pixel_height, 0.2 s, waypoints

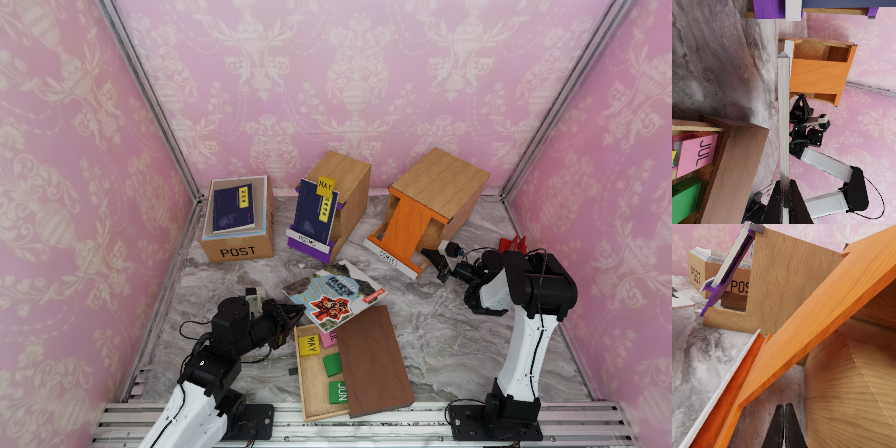R 267 799 548, -79 6 60, 57 -25 78, 0. L -83 719 330, 72 36 59, 19 -92 33, 6. Camera 885, 0 77 63, 100 0 0

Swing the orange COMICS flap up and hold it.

R425254079497500500500 L300307174505500498494
